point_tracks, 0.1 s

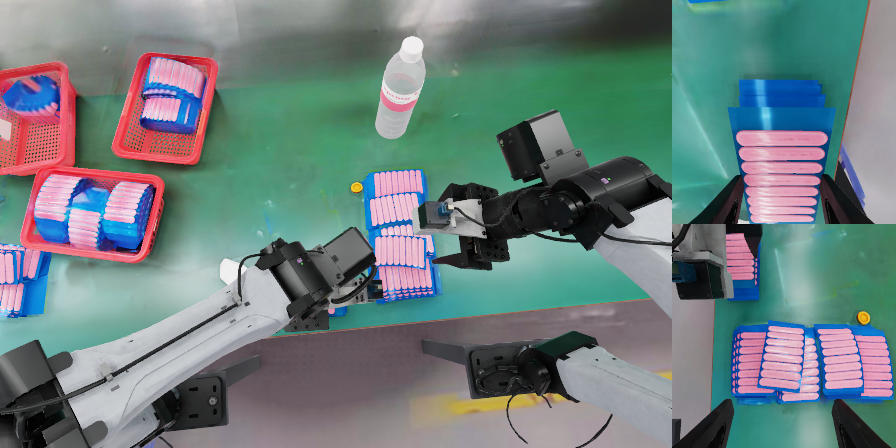R 154 19 575, -57 25 78, -5 -96 27, 72. L -46 127 644, -1 27 96, 6 96 -26, 57. Camera 700, 0 -26 -97
0: (512.2, 215.1, 0.481)
1: (441.8, 266.6, 0.563)
2: (434.4, 207.3, 0.587)
10: (303.5, 292.7, 0.528)
11: (309.5, 322.7, 0.634)
12: (307.5, 276.4, 0.654)

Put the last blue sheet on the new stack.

0: (512.3, 215.1, 0.481)
1: (441.8, 266.6, 0.563)
2: (434.4, 207.2, 0.587)
10: (306.2, 292.3, 0.543)
11: (312.1, 320.6, 0.650)
12: (310.1, 277.0, 0.669)
